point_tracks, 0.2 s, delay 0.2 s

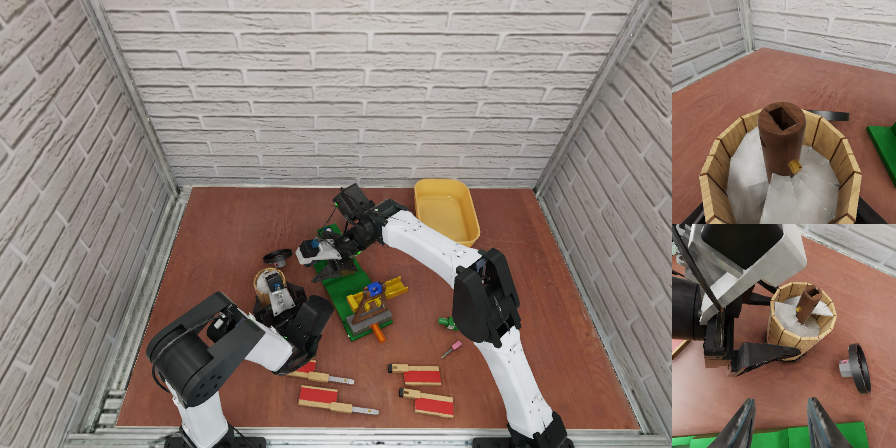R -52 109 902, -72 56 40, -38 -81 45, 40. L -149 167 931, -46 -45 76, 88 -37 31, 71. Camera 901, 0 -63 -77
0: (352.2, 243.0, 0.854)
1: (318.4, 282.6, 0.888)
2: (309.1, 260.1, 0.915)
10: (292.7, 326.8, 0.840)
11: (291.1, 285.9, 0.946)
12: (255.8, 302.2, 0.917)

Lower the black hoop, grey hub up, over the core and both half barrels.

0: (352.1, 243.0, 0.854)
1: (318.4, 282.9, 0.888)
2: (308.9, 259.8, 0.915)
10: (293.1, 327.1, 0.841)
11: (295.4, 284.4, 0.950)
12: (252.0, 304.5, 0.915)
